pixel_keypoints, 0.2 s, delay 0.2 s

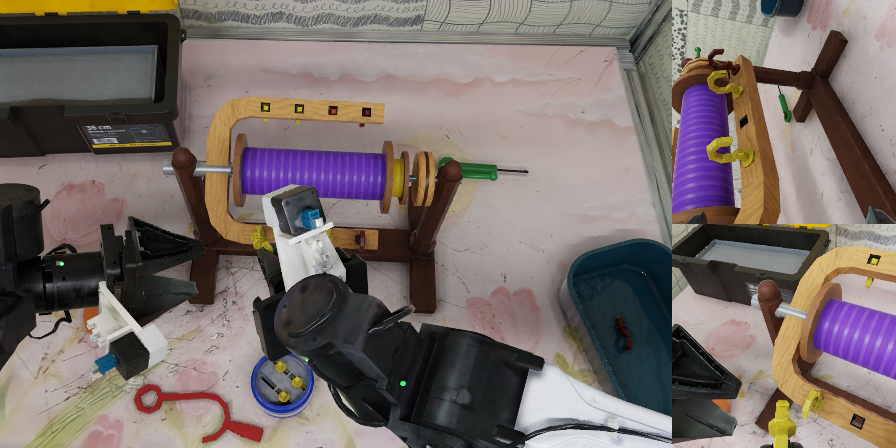R -60 32 605, -52 -47 71, 85 -36 38, 5. L -162 50 699, 91 -7 41, -26 67 69, 66. Camera 843, 4 -43 -90

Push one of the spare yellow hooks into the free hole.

R476624497441553544461549535 L233585531345552528345518495
